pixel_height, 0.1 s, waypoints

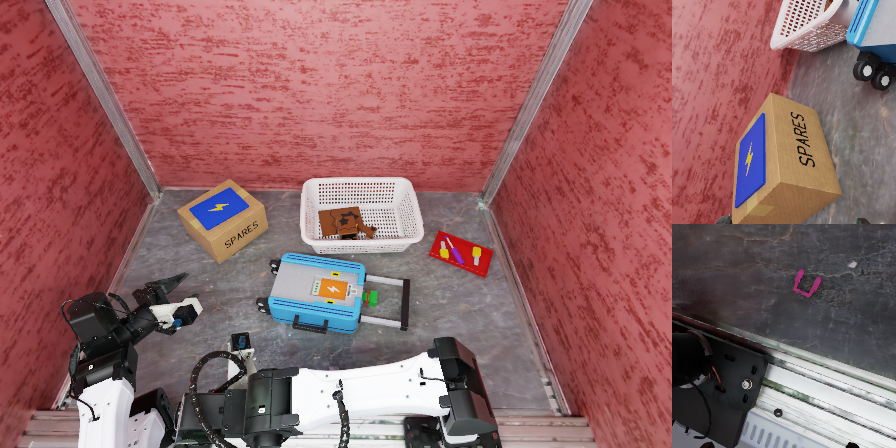R -171 694 163, -39 86 33, 91 30 29, 52. L -315 680 385, 50 25 83, 30 85 -43, 49. Camera 882, 1 77 64, 100 -1 0

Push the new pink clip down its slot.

R233382147501525494501 L188288201500499500499
